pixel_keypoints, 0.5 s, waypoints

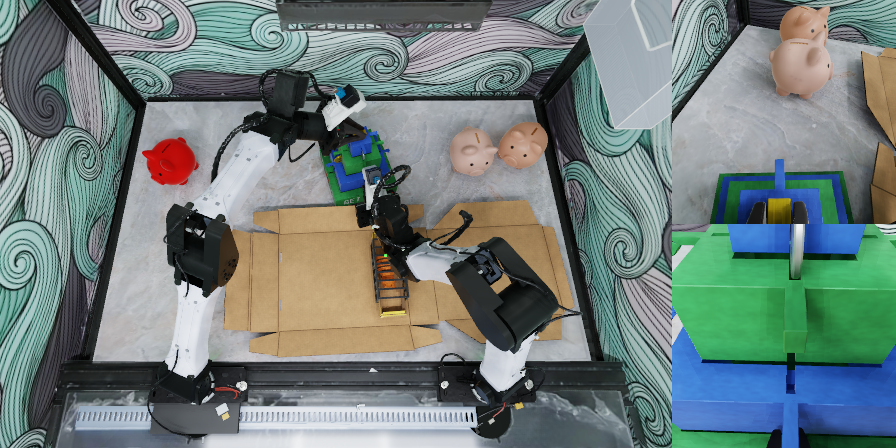R 75 -85 914, -26 -67 69, 96 -28 10, 5. L 49 -200 830, 87 -4 49, 26 88 -39, 12. Camera 893, 0 -35 -94

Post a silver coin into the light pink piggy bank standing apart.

R545492512524448514531444513 L469352505518362513515351506
